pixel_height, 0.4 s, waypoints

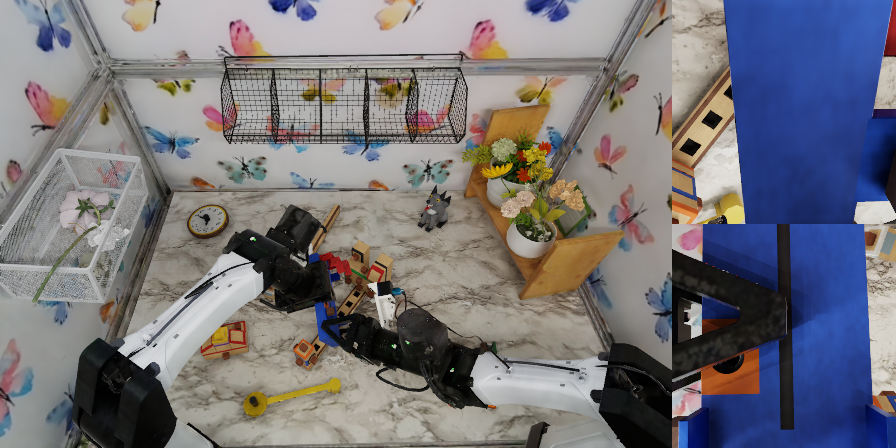R -4 698 333, -86 28 42, 37 92 15, 63. L -30 685 393, 40 90 18, 91 -42 8, 42. Camera 867, 0 76 65, 100 0 0

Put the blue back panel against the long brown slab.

R334331169500500500483 L323297182498500503500
